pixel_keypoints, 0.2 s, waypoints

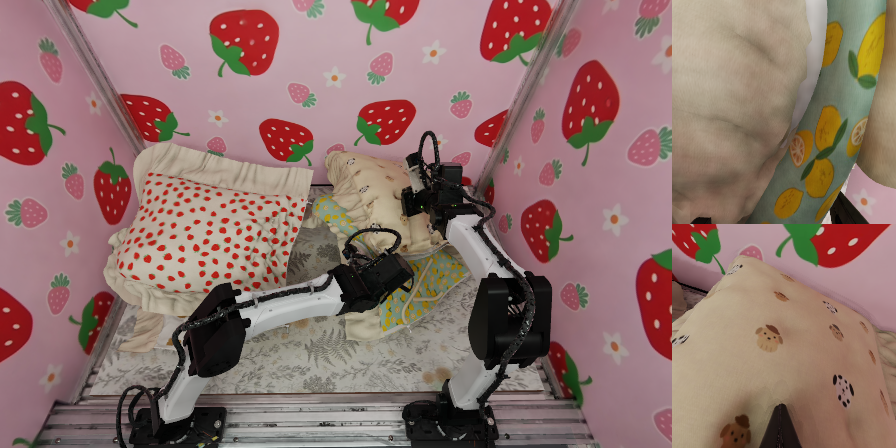R 188 -86 890, -30 -29 91, 92 -32 21, 0. L 124 139 837, 34 -2 94, 68 -68 -26, 63. Camera 876, 0 -63 -78

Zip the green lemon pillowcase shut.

R588477481560466486567463486 L530614493553581491537609490
